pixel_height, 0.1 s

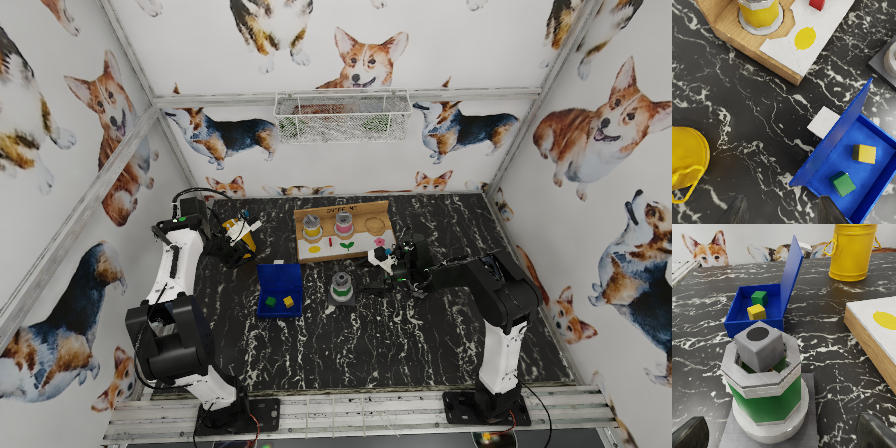R 63 798 458, -97 24 -1, 0 4 100, 82. L -254 698 482, 45 81 38, 66 -1 -75, 42. Camera 878, -1 77 64, 100 1 0

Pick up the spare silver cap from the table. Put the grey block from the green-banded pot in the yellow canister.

R378277086494527485503 L274253173503486500501
